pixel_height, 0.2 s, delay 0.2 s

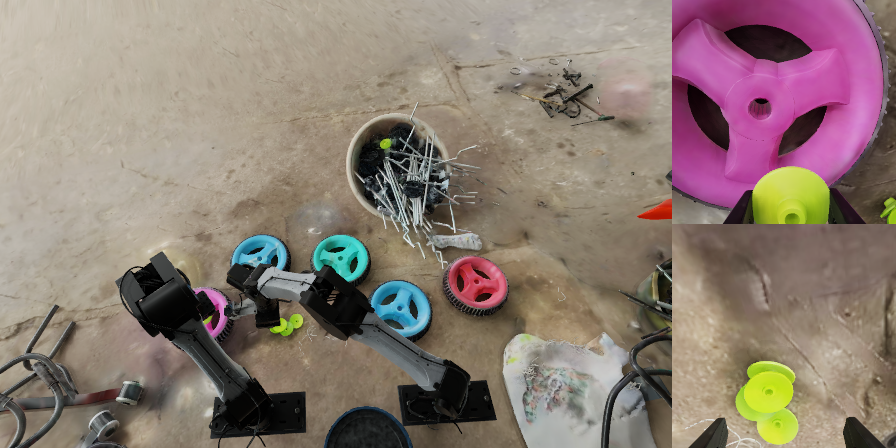R -213 1072 402, -8 100 2, -17 -3 99, 69. L -399 1054 389, 0 99 15, 77 -10 63, 44. Camera 1160, -1 83 56, 100 1 0

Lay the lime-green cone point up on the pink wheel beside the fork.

R275317083498496490501 L196312109505497515495
